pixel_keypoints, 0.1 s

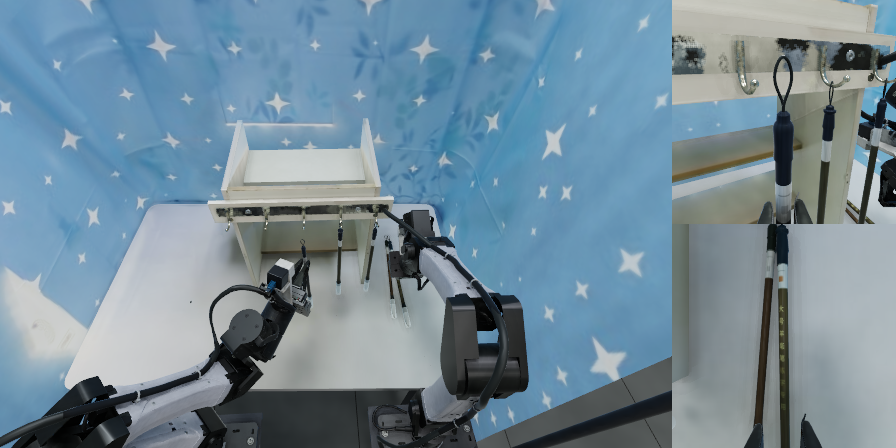R 179 119 893, -2 26 96, 100 -5 3, 18. L -69 87 707, 40 -78 47, 91 31 -26, 10. Camera 849, 1 -65 -76

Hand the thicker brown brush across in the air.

R577556500562567500573566500 L440639500472564502463559498
